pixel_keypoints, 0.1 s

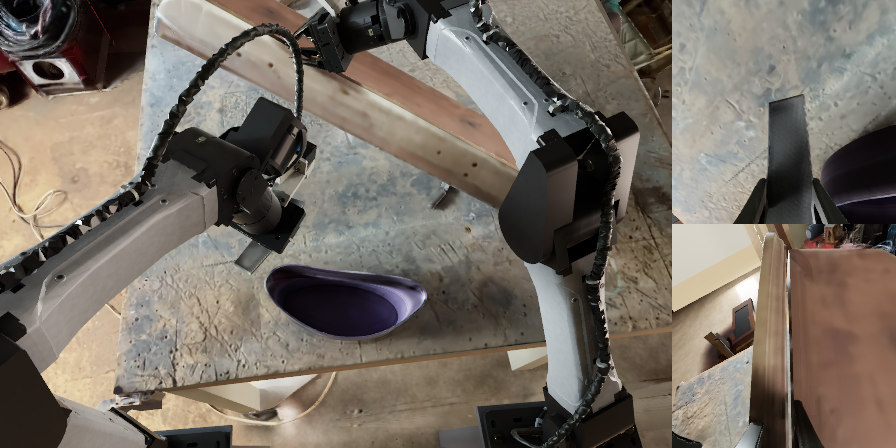R -66 -240 634, -89 9 44, 26 -69 68, 18. L -89 5 664, 9 22 97, 85 49 -19, 32. Camera 705, -3 -43 -90

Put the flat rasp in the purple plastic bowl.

R535182465447216472452205451 L422481442457521453447506447
